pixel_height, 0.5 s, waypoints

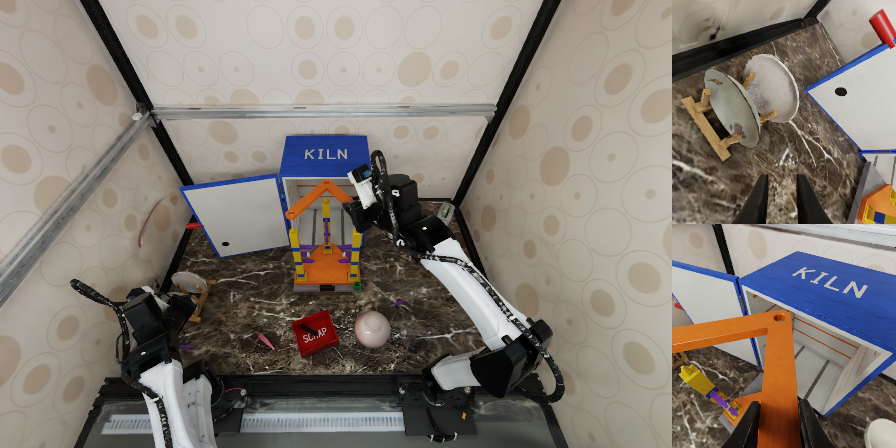R 38 526 509, -57 40 72, 79 0 62, 26. L -422 741 338, -20 61 76, 60 -54 59, 21. Camera 907, 0 77 64, 100 0 0

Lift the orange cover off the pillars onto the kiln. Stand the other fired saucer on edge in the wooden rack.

R353177422503508501490 L200298182500550511501
